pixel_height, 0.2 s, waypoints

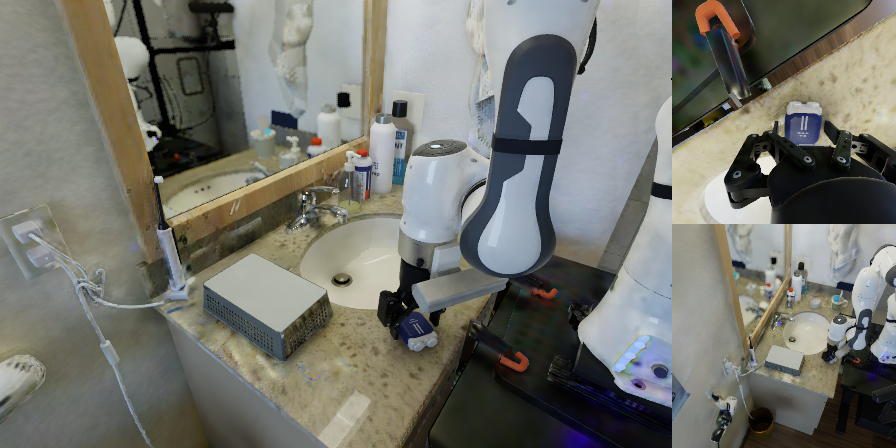R 140 503 467, 0 100 0, -93 0 -36, 82. Camera 516, 0 51 86, 100 1 0

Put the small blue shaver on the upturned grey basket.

R415329013500501499459
